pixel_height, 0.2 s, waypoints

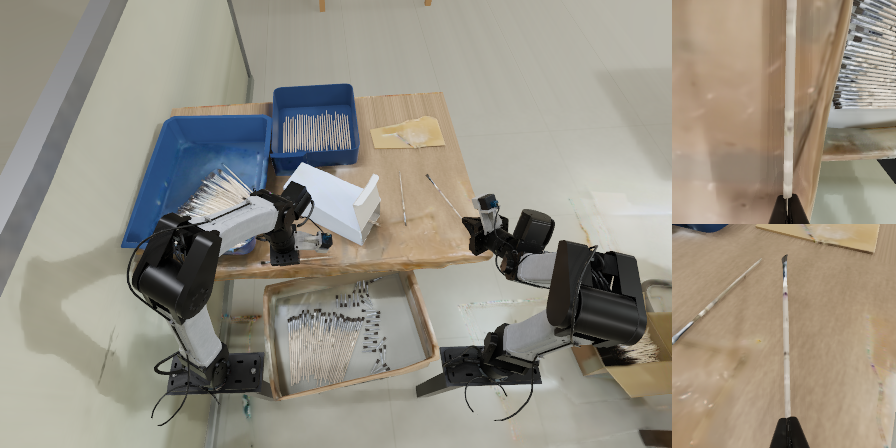R 325 809 455, -41 48 77, 88 0 47, 2. L -138 842 367, 1 100 -2, 10 -2 -99, 3. Camera 861, -2 87 49, 100 2 0

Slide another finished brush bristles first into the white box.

R457231053499477502498 L290254045502501498497
